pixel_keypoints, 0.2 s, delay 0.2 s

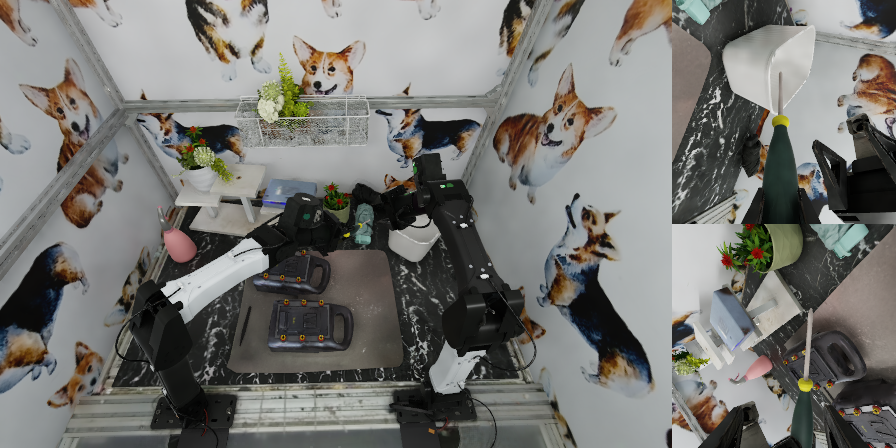R 115 -32 799, -58 12 81, 38 91 14, 51. L 35 19 785, 76 -5 64, 32 -84 -44, 19. Camera 880, -1 -65 -76

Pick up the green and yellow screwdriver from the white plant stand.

R576471500538466501545498499 L476513485515501489512511479
